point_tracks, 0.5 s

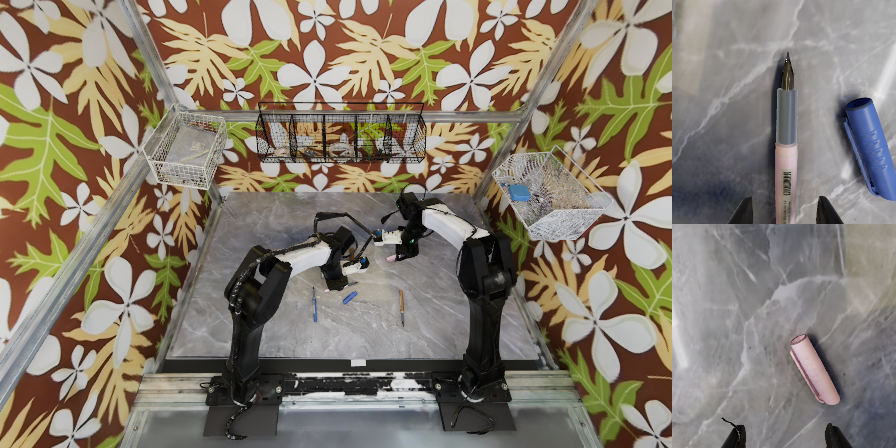R 223 103 961, -14 61 78, 12 -78 62, 38. L 9 201 932, 19 58 79, 30 73 -61, 32. Camera 884, 0 -63 -78
0: (411.9, 233.6, 0.867)
1: (400.0, 260.6, 0.943)
2: (399.6, 246.7, 0.979)
10: (331.5, 267.1, 0.837)
11: (340.9, 290.1, 0.916)
12: (336.3, 276.9, 0.948)

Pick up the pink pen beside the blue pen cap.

0: (406.4, 227.1, 0.904)
1: (398.2, 255.8, 0.972)
2: (390.9, 243.6, 1.007)
10: (333.2, 270.4, 0.852)
11: (342.3, 292.8, 0.931)
12: (337.8, 279.6, 0.963)
